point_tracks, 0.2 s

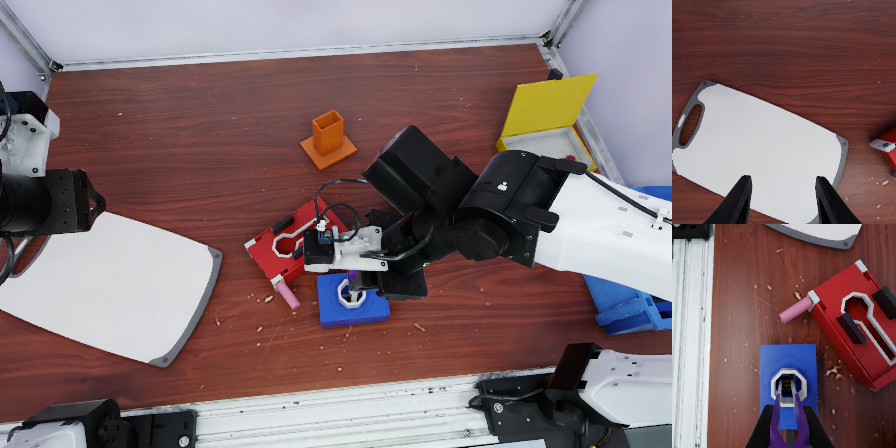R 28 70 507, -51 43 75, -9 -89 45, 18. L -321 -23 479, -4 -3 100, 100 -8 4, 47. Camera 617, 0 -44 -90
0: (417.5, 241.0, 0.418)
1: (358.7, 291.3, 0.499)
2: (355.3, 263.8, 0.516)
10: (-3.5, 202.8, 0.359)
11: (105.0, 203.3, 0.480)
12: (49.8, 207.6, 0.478)

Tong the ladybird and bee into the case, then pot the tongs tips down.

0: (417.1, 239.6, 0.416)
1: (356.9, 288.0, 0.498)
2: (354.0, 263.4, 0.513)
10: (-3.4, 202.9, 0.359)
11: (105.3, 203.4, 0.480)
12: (49.7, 207.7, 0.478)
